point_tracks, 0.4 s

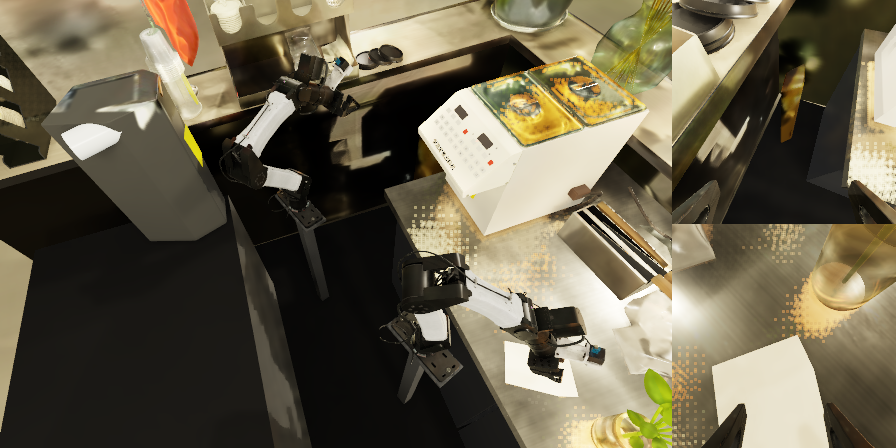R 539 349 907, 59 69 41, -45 71 -54, 57. L 36 -396 1191, 70 -11 70, 60 61 -51, 95. Camera 1058, -8 -56 -82
0: (540.1, 339.9, 0.857)
1: (560.2, 353.4, 0.927)
2: (556.0, 382.6, 0.886)
10: (319.5, 94.5, 1.107)
11: (358.6, 107.9, 1.162)
12: (336.4, 91.9, 1.220)

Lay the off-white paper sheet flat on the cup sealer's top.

0: (549.9, 328.7, 0.851)
1: (548.5, 337.8, 0.951)
2: (548.6, 362.9, 0.914)
10: (319.5, 94.5, 1.107)
11: (358.6, 107.9, 1.161)
12: (336.4, 91.9, 1.220)
